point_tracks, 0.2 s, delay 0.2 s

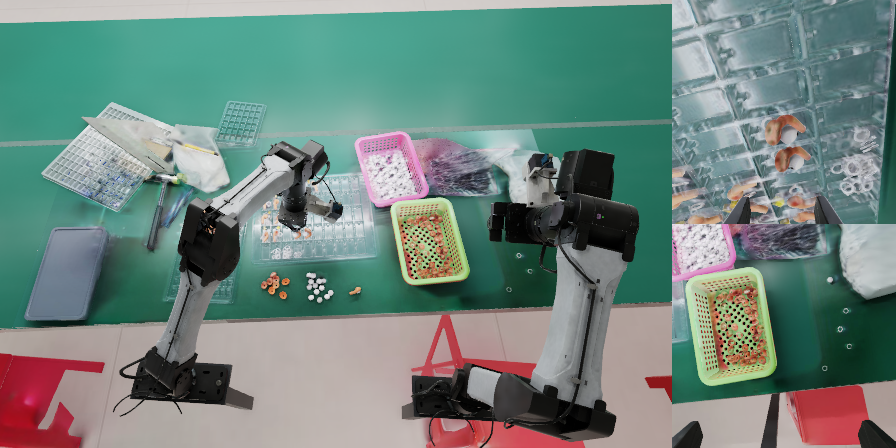R 334 1 738, 2 1 100, 100 6 -2, 95. L -101 -5 1038, -4 51 86, -15 85 -51, 40. Camera 976, 0 -46 -89
0: (551.3, 224.1, 0.618)
1: (486.4, 222.8, 0.739)
2: (549.4, 226.8, 0.737)
10: (294.4, 195.2, 0.935)
11: (294.4, 231.8, 1.023)
12: (299.1, 212.3, 1.054)

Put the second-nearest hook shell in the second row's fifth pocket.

0: (551.4, 224.1, 0.618)
1: (486.5, 222.7, 0.739)
2: (549.4, 226.8, 0.737)
10: (291.0, 190.5, 0.917)
11: (292.3, 227.3, 1.006)
12: (297.1, 207.2, 1.036)
